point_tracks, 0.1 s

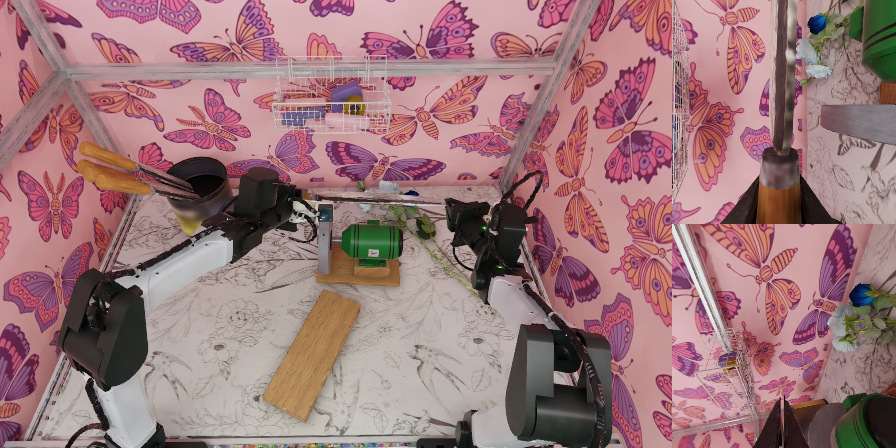R 250 -48 854, -28 -62 74, 0 77 64, 2. L -74 -62 881, 45 -33 83, 1 93 37, 25. Camera 882, -1 -63 -77
0: (480.0, 237.3, 0.765)
1: (450.9, 198.2, 0.847)
2: (449.0, 206.4, 0.861)
10: (272.6, 212.6, 0.781)
11: (303.7, 205.9, 0.889)
12: (303.0, 186.8, 0.873)

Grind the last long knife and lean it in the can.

0: (480.1, 237.8, 0.765)
1: (452.8, 190.7, 0.833)
2: (447.5, 213.7, 0.873)
10: (272.5, 212.7, 0.781)
11: (303.6, 200.6, 0.885)
12: (303.3, 192.2, 0.877)
